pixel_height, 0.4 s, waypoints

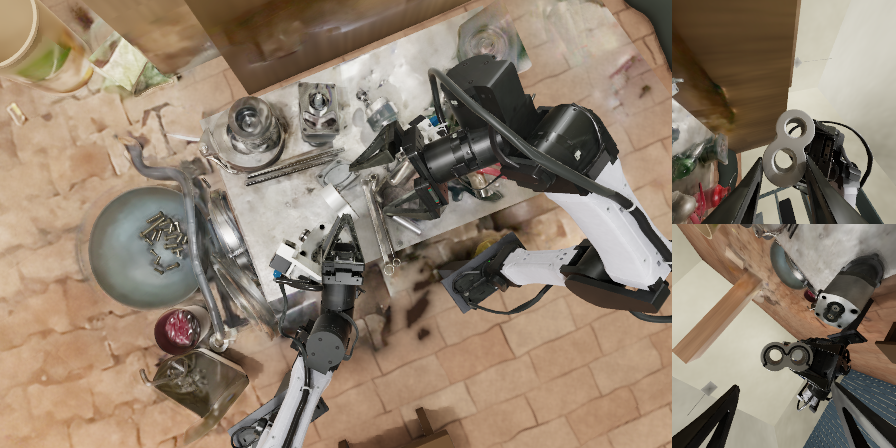R 57 506 123, -81 55 -23, 58 63 -52, 92. L 15 558 85, 8 -37 92, 6 -92 -38, 40. Camera 894, 0 99 14, 100 0 0

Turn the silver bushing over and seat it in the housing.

R347201358498502499500 L346220335499501500460
